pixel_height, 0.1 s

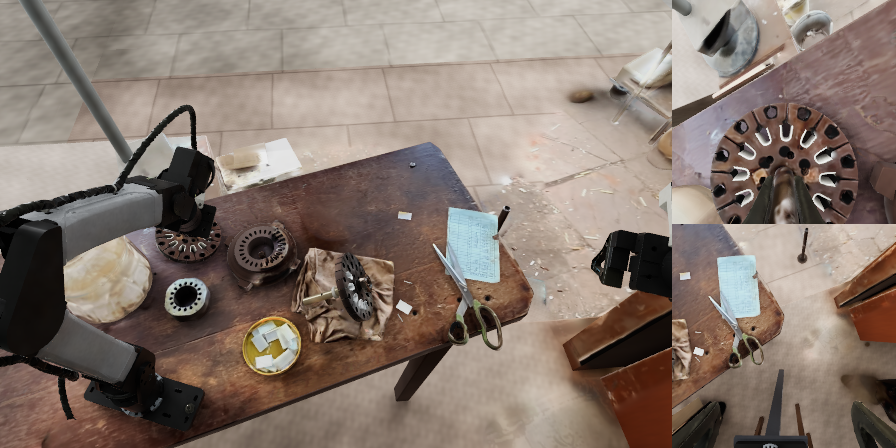R 384 462 231, 10 90 43, 96 2 -27, 93. L -304 698 468, -25 87 43, 95 31 -8, 16. Camera 772, 0 83 55, 100 0 0

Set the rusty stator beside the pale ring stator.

R638273310 L187222073502497503484
